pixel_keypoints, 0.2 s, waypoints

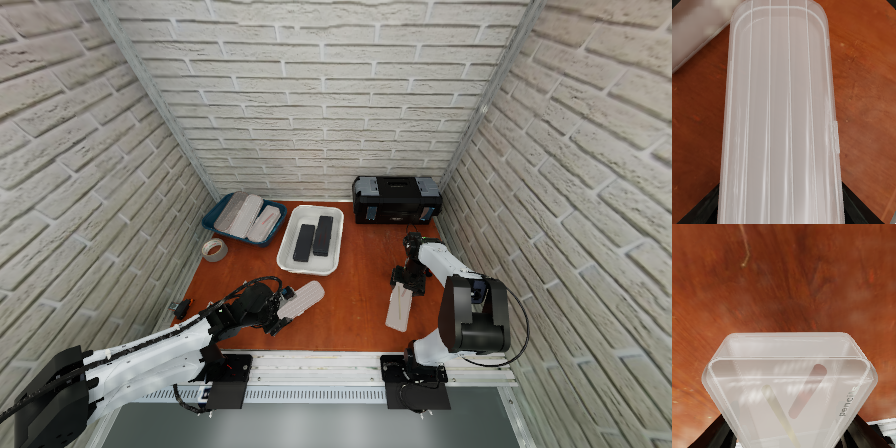R 248 245 749, -6 73 68, 93 28 -22, 68. L -181 306 713, 48 27 84, 57 63 -53, 78. Camera 800, 1 -63 -78

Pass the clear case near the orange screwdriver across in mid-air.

R556567457538588465553604458 L411622399446632422437604408
